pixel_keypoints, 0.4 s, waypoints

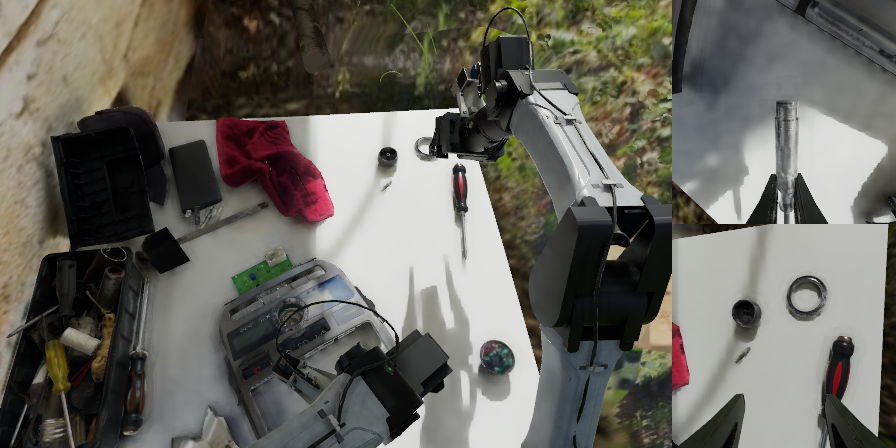R 200 -131 766, -22 12 97, 98 4 22, 59. L 6 274 623, -17 43 89, 51 -73 46, 13. Camera 723, 0 -49 -87

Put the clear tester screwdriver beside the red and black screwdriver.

R649357503590388502633394503 L494689413508677434499695453
